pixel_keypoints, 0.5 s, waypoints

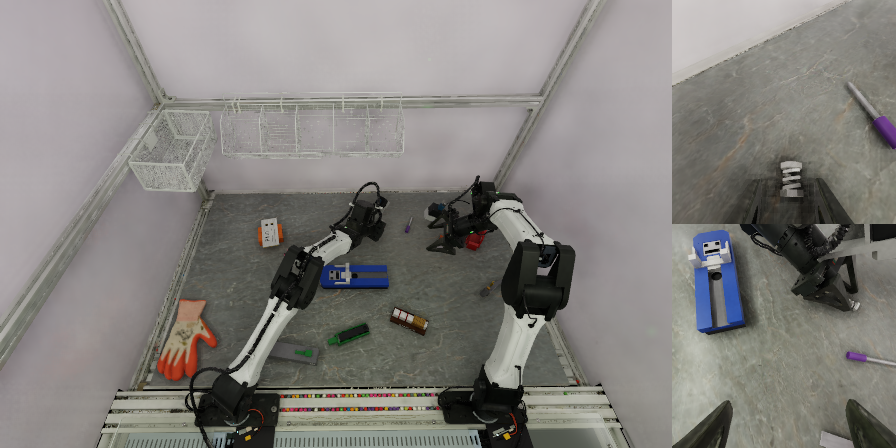R 293 40 932, -67 32 67, 23 -77 59, 83. L 159 -5 1109, 56 -17 81, 75 51 -42, 37. Camera 881, -1 -63 -78

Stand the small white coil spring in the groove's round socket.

R632501500594542497595498503 L527509504548505506538495502
